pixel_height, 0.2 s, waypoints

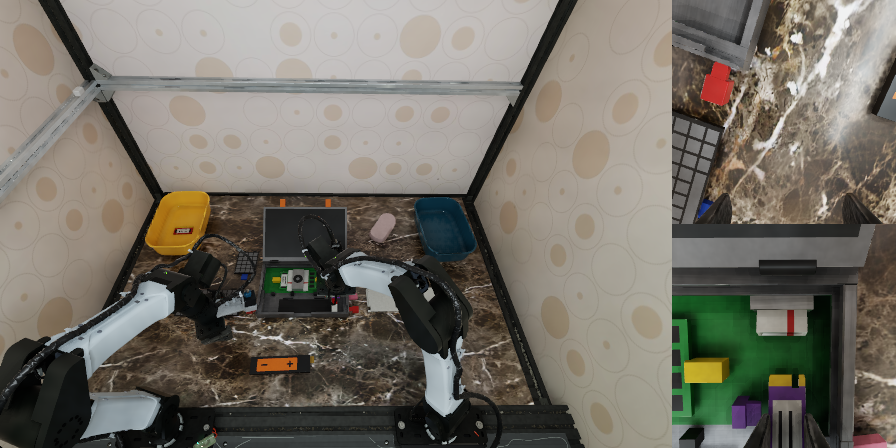R 17 841 474, 1 93 37, 100 -2 2, 21. L -259 799 338, 23 97 9, 36 0 -93, 62. Camera 875, 2 76 65, 100 -2 0

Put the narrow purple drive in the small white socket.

R334283044503499503494 L226325076500500500499
